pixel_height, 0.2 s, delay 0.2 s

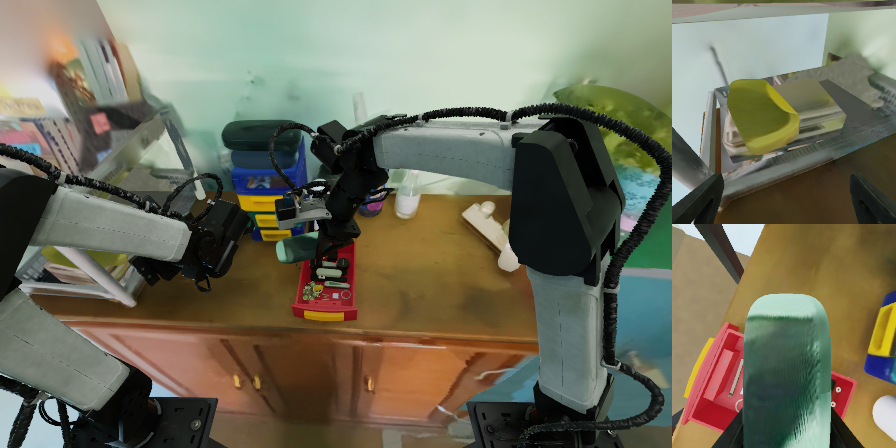R -42 443 374, -47 87 -13, -33 -3 94, 46. L -370 445 384, -88 22 42, 44 2 90, 92. Camera 564, -1 72 70, 100 1 0

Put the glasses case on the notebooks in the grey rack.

R349240150502471508455 L175239127494528497501
